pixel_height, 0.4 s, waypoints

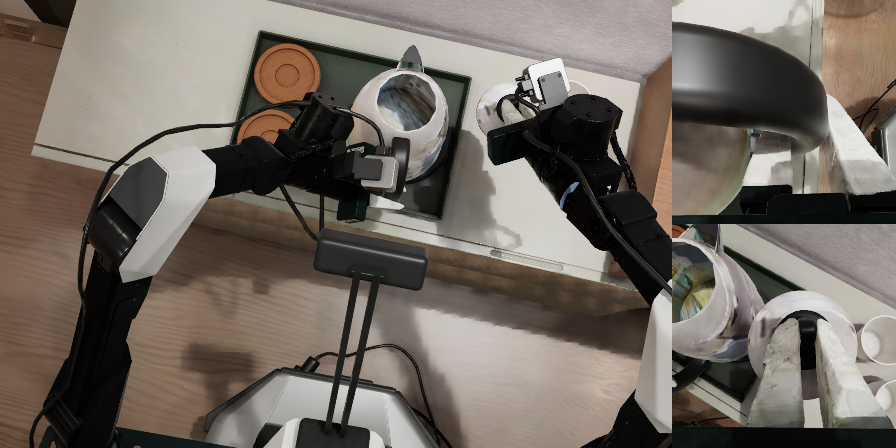R 231 1041 321, -22 65 73, 96 1 29, 12. L 84 1170 226, 80 59 -13, -14 -3 -99, 20. Camera 1596, 0 99 16, 100 0 0

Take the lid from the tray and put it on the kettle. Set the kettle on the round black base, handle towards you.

R515105554500500500488 L404193428505500494480
